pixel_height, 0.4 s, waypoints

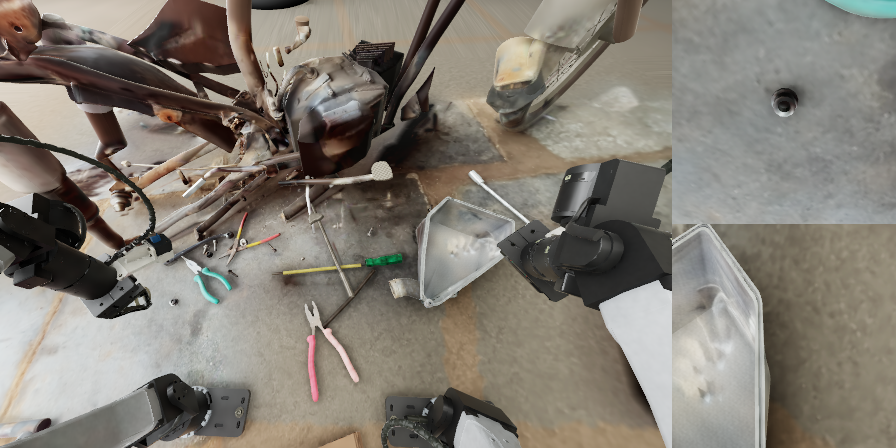R 325 382 154, 41 85 34, 52 8 -85, 34. L -401 456 111, -4 100 -2, 80 2 -59, 49. Camera 560, -2 86 52, 100 2 0

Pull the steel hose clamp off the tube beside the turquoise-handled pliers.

R526260177500500500501 L130301072497505498495
